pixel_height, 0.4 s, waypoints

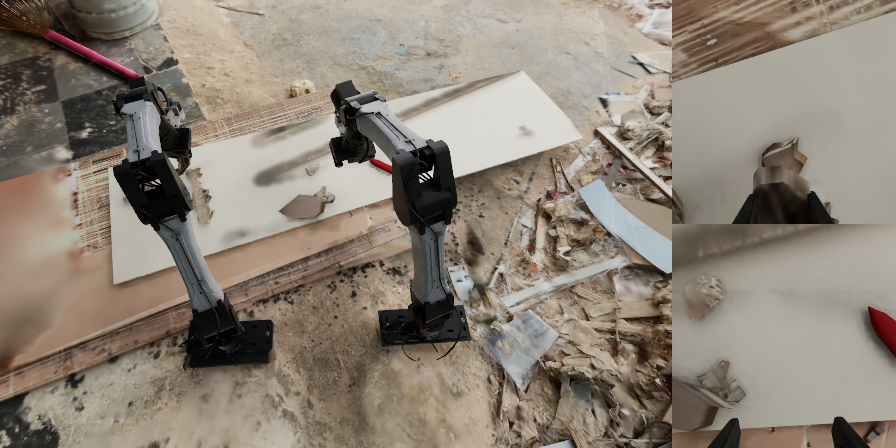R 25 786 607, -10 98 19, 96 4 27, 58. L -439 802 647, 0 98 21, 100 0 3, 31. Camera 891, -1 88 47, 100 1 0

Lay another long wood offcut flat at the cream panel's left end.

R330156102502502499501 L171159063501477501494
